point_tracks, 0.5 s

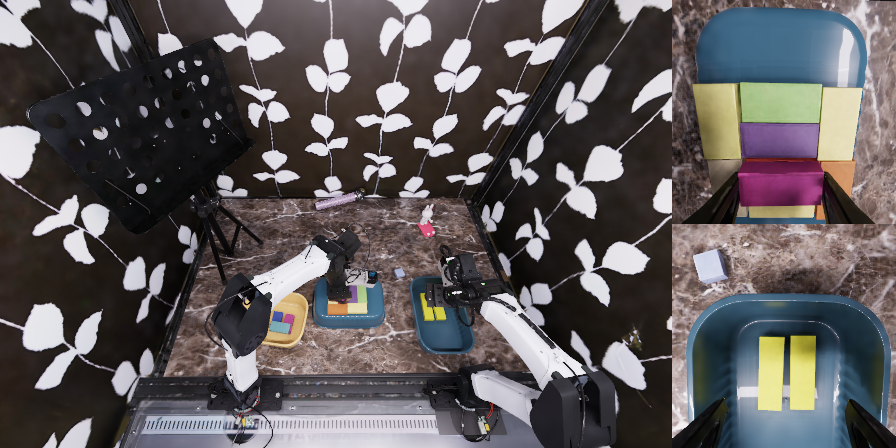R 327 229 852, -4 30 95, 100 2 4, 85. L 23 212 854, 21 61 76, 0 78 -63, 61. Camera 899, 2 -62 -78
0: (458.4, 295.2, 0.738)
1: (423.8, 296.9, 0.850)
2: (456.8, 297.3, 0.854)
10: (335.2, 273.5, 0.762)
11: (343.5, 304.1, 0.828)
12: (342.9, 279.9, 0.879)

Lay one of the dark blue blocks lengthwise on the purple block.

0: (458.4, 295.3, 0.738)
1: (423.9, 296.9, 0.850)
2: (456.8, 297.3, 0.854)
10: (335.1, 272.1, 0.757)
11: (343.5, 305.3, 0.818)
12: (342.9, 276.7, 0.878)
